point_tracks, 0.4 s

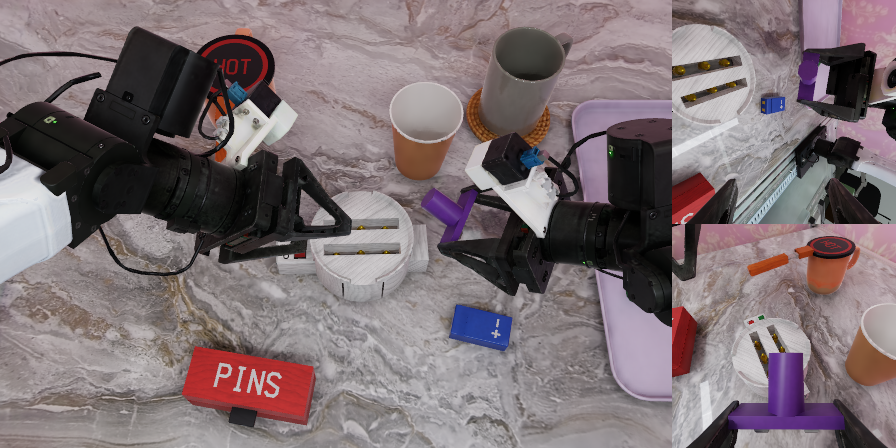R 127 -2 667, -79 -9 60, 42 -80 43, 66. L -20 7 597, 79 28 55, 61 -24 -75, 64. Camera 723, -2 -45 -89
0: (588.4, 234.3, 0.595)
1: (449.6, 257.3, 0.648)
2: (478.9, 188.3, 0.685)
10: (190.2, 190.3, 0.531)
11: (342.4, 220.5, 0.565)
12: (287.0, 242.5, 0.628)

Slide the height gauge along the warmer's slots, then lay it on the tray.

0: (557.3, 249.1, 0.582)
1: (420.9, 259.5, 0.630)
2: (432.1, 219.1, 0.650)
10: (188.5, 179.4, 0.524)
11: (345.3, 207.9, 0.552)
12: (292.2, 231.6, 0.618)
